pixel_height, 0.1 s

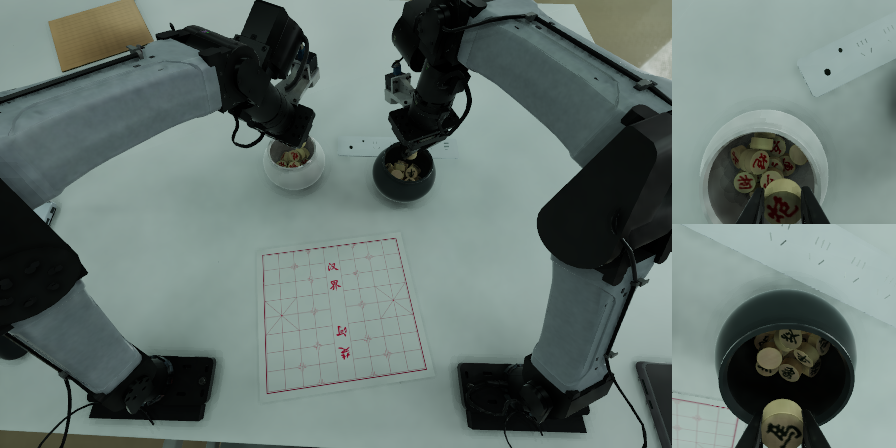R 141 438 342, -1 100 3, 93 0 37, 25. L -76 429 374, 21 90 39, 88 0 -48, 24. Camera 561, -1 92 40, 100 1 0

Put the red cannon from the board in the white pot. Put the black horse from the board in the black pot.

R411151122500500500489 L296134120498497501489
